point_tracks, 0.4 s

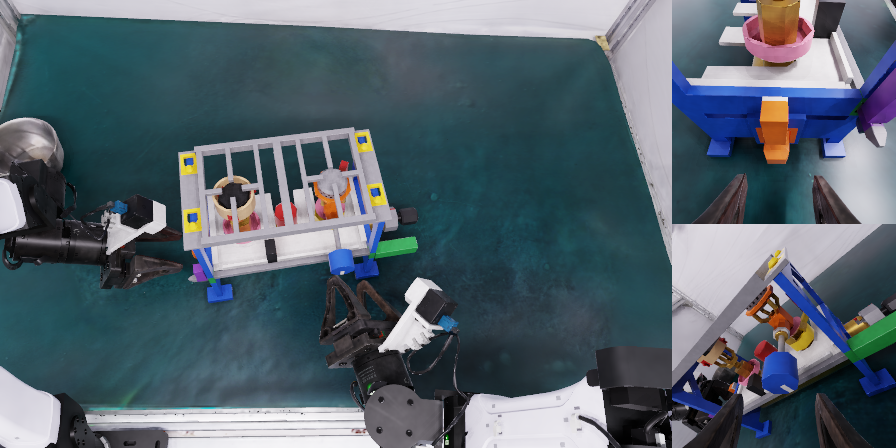R 18 81 621, -30 -82 48, 63 20 75, 54. L -237 40 719, 82 12 56, 17 88 -44, 44. Camera 724, 5 -44 -90
0: (384.3, 382.7, 0.564)
1: (331.5, 285.5, 0.594)
2: (368.0, 291.9, 0.649)
10: (80.0, 243.3, 0.652)
11: (172.7, 271.9, 0.705)
12: (171.5, 231.6, 0.733)

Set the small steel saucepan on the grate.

0: (384.2, 382.8, 0.564)
1: (331.4, 285.6, 0.594)
2: (368.1, 292.1, 0.650)
10: (67.4, 240.1, 0.646)
11: (160.2, 266.1, 0.713)
12: (156.0, 225.7, 0.737)
